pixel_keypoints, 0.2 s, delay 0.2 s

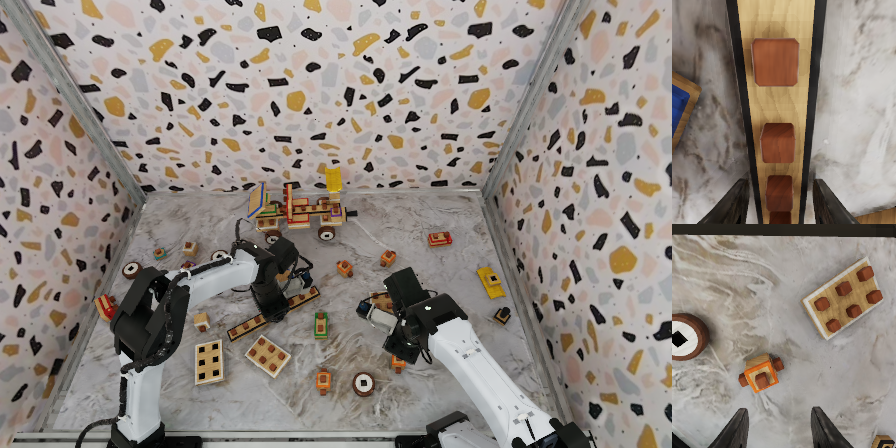R 140 254 815, -6 43 90, 47 -78 41, 45. L -160 229 971, 3 63 77, 50 66 -56, 45. Camera 907, -3 -63 -77

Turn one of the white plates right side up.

R577658500557693500569653500 L430590481444642480432609485
